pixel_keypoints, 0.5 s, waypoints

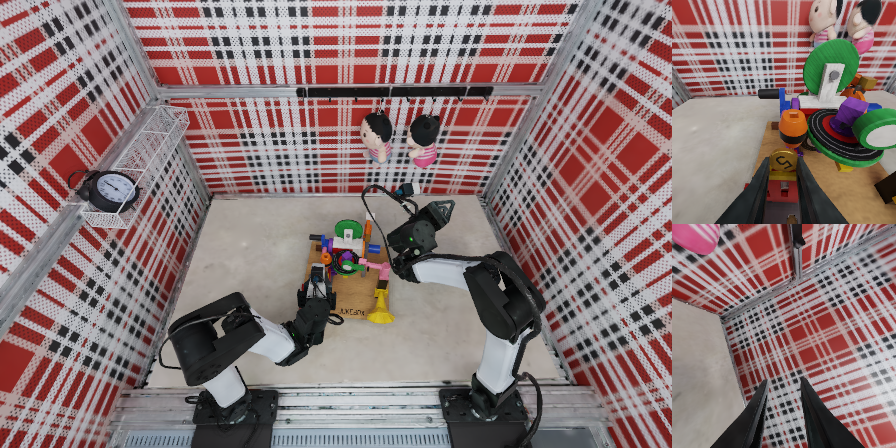R 299 -46 798, 80 -49 34, 21 -30 -93, 35. L -44 147 847, 8 -66 75, 100 7 -4, 29. Camera 880, 0 -64 -77

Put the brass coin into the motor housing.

R579508500604481505617468495 L479632503488578503481577502
